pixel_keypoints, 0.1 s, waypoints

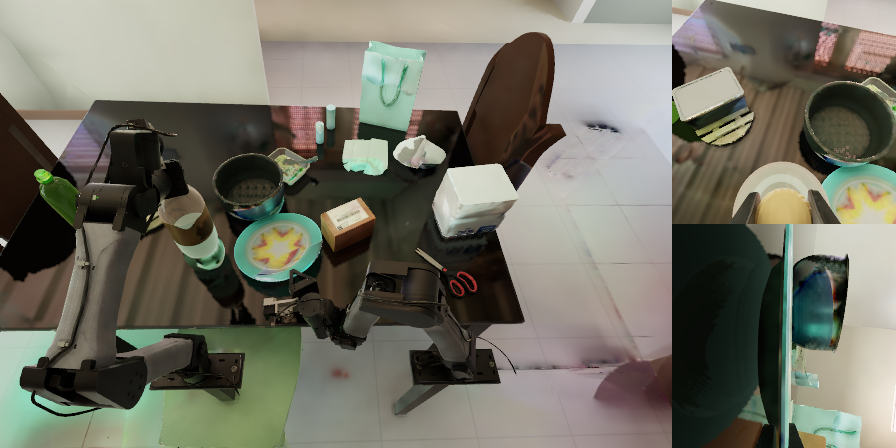R -112 135 931, -48 -58 65, -10 -71 -70, 7. L -354 -101 722, -25 -30 92, 95 -23 18, 29. Camera 897, 2 -57 -82

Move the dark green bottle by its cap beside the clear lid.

R481623503462576501460570507 L316445499339425498321430502
